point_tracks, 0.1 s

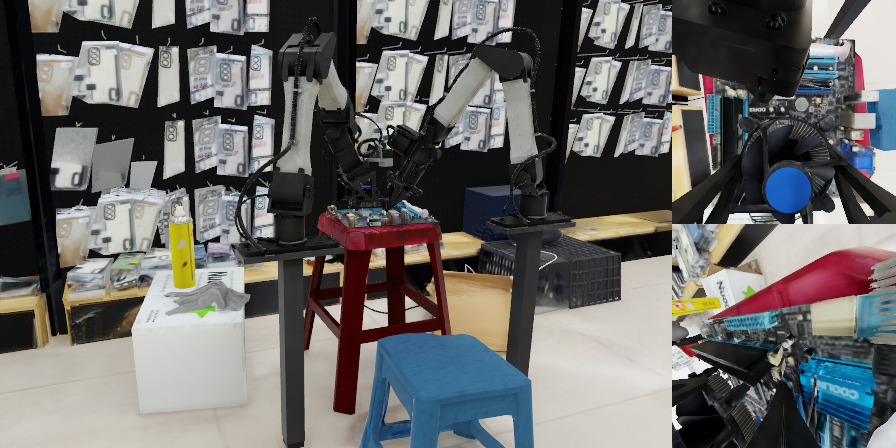R 143 -45 1480, -53 83 19, 85 50 16, 0. L 79 -75 1423, 44 85 29, 26 19 -95, 91. Camera 784, 1 -97 -25
0: (412.2, 170.6, 1.457)
1: (385.1, 205.8, 1.478)
2: (391.1, 209.5, 1.481)
10: (346.2, 155.3, 1.388)
11: (372.6, 198.7, 1.370)
12: (359.4, 192.8, 1.476)

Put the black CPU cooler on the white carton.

0: (416.6, 177.2, 1.458)
1: (392.2, 214.1, 1.479)
2: (398.5, 217.3, 1.481)
10: (338.8, 132.4, 1.360)
11: (365.4, 173.9, 1.379)
12: (352.4, 170.3, 1.441)
